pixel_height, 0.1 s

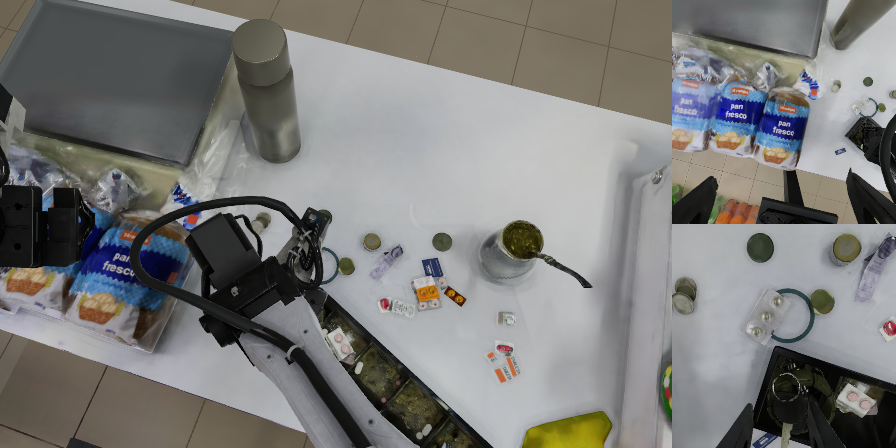R -58 709 181, 13 94 32, 91 2 -42, 37. L -282 473 193, 4 90 43, 100 -2 -5, 92. Camera 782, 0 93 37, 100 0 0

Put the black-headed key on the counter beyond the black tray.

R294298065497500498499 L035219308500500500500
